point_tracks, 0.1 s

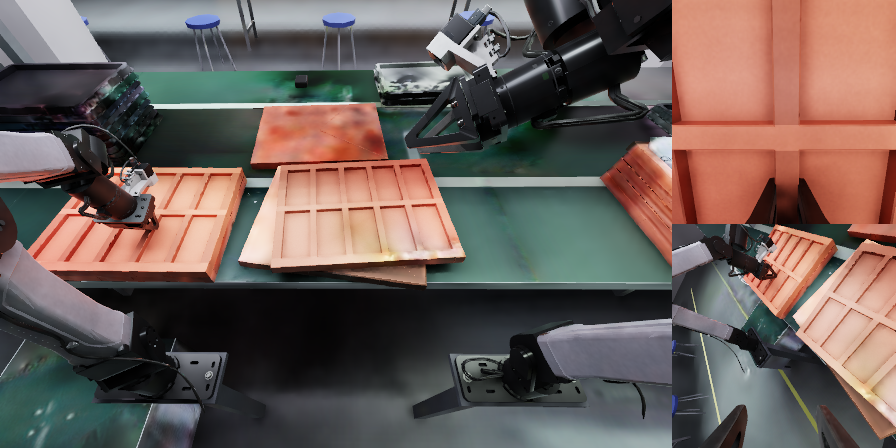R 110 -106 353, -81 28 52, 52 -9 85, 50. L -431 2 638, 1 40 92, 100 1 -2, 15. Camera 551, -1 -62 -79
0: (531.8, 91.4, 0.291)
1: (414.5, 136.5, 0.323)
2: (428.3, 145.6, 0.383)
10: (111.1, 200.0, 0.528)
11: (157.9, 224.9, 0.638)
12: (143.2, 224.8, 0.639)

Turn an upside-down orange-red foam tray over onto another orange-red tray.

0: (527.0, 98.2, 0.300)
1: (414.3, 144.5, 0.336)
2: (429.7, 152.7, 0.395)
10: (111.6, 200.1, 0.529)
11: (163.7, 225.2, 0.639)
12: (138.2, 224.9, 0.640)
